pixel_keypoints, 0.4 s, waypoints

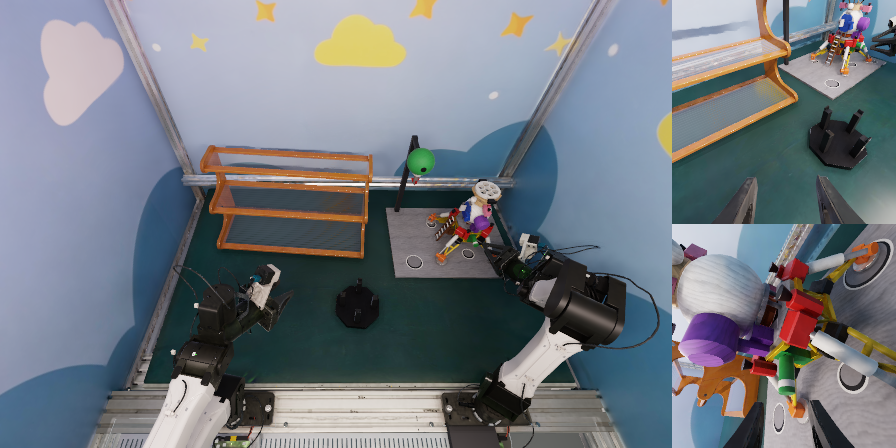R 464 78 955, -43 -51 74, 48 56 67, 31. L -129 158 754, 58 -34 74, 78 49 -38, 44. Camera 882, 2 -64 -77

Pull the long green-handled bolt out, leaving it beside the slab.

R671560540638520540640530532 L408639500458610498437585502
